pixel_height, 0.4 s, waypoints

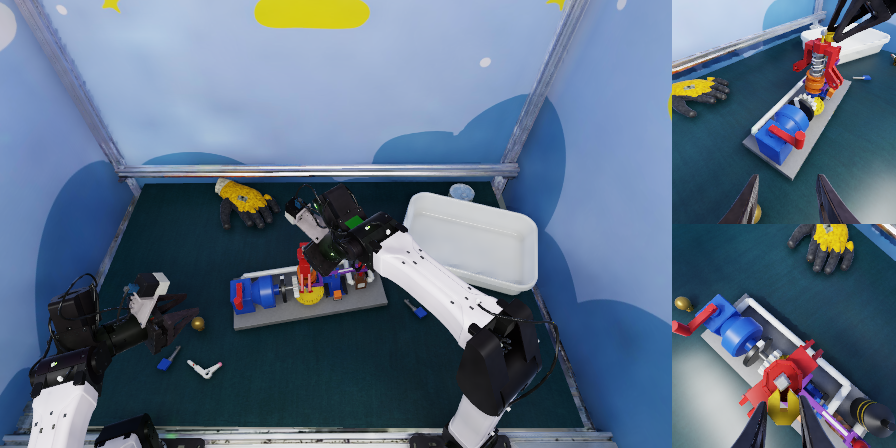R -50 668 470, -48 79 39, 62 0 78, 22. L -295 685 355, 65 38 66, 71 1 -71, 42. Camera 883, 0 77 64, 100 0 0

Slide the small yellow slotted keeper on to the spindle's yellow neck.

R313254212500501499478 L186306198500500500499
